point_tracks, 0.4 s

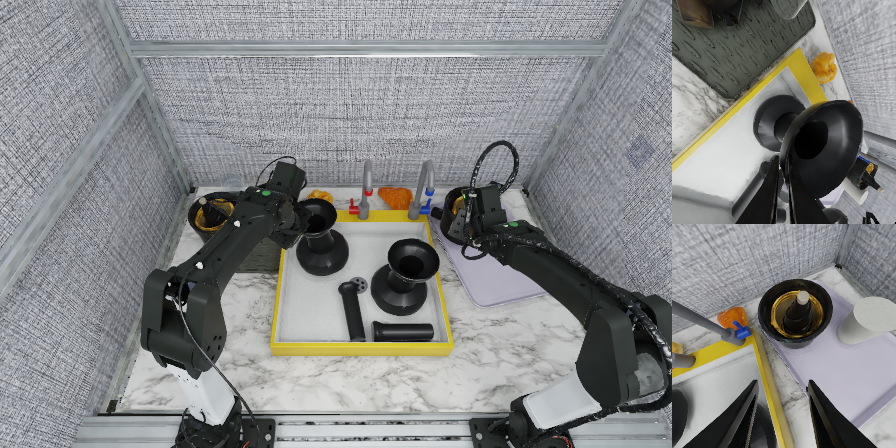R 326 6 878, 17 -11 98, 92 38 -12, 51. L -95 16 871, 12 20 97, 59 -80 9, 9. Camera 862, 0 -64 -77
0: (479.2, 232.5, 0.760)
1: (454.8, 220.7, 0.882)
2: (482.3, 231.8, 0.873)
10: (284.3, 220.2, 0.755)
11: (300.6, 225.7, 0.873)
12: (293.4, 235.2, 0.870)

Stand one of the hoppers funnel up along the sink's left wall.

0: (485.7, 250.8, 0.711)
1: (454.5, 241.0, 0.833)
2: (481.9, 254.7, 0.828)
10: (283.8, 225.3, 0.764)
11: (298.4, 232.1, 0.881)
12: (293.5, 238.5, 0.879)
